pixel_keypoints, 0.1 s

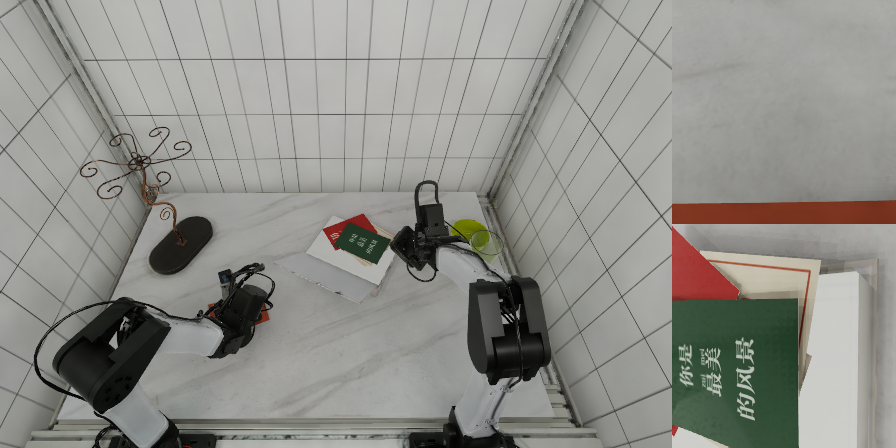R 165 65 965, -30 5 95, 71 68 19, 30. L -258 206 954, -25 -17 95, 94 -29 19, 31. Camera 876, 0 -65 -76

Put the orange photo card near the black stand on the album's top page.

R584537500554525499568546501 L403674478414641484391652478
